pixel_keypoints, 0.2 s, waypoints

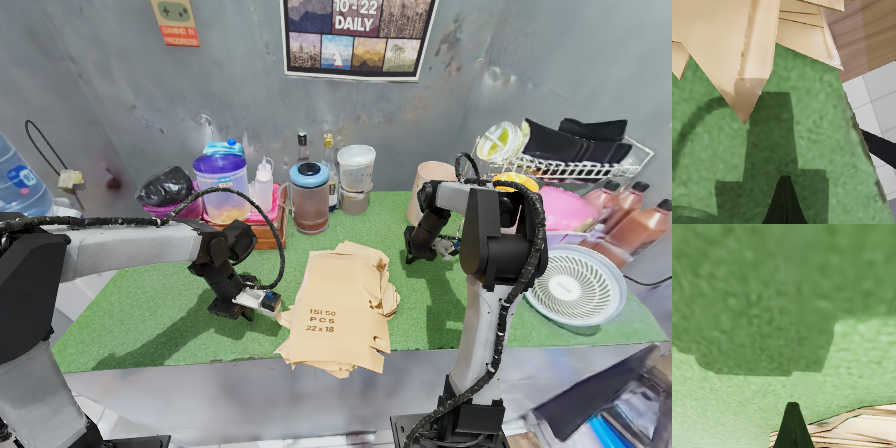R 209 105 775, -20 72 67, -1 68 -73, 0. L -201 217 629, 25 80 54, -32 60 -73, 0. Camera 637, 4 -74 -67

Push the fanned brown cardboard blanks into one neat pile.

R587498530571538529571546530 L381612436406671441413654450
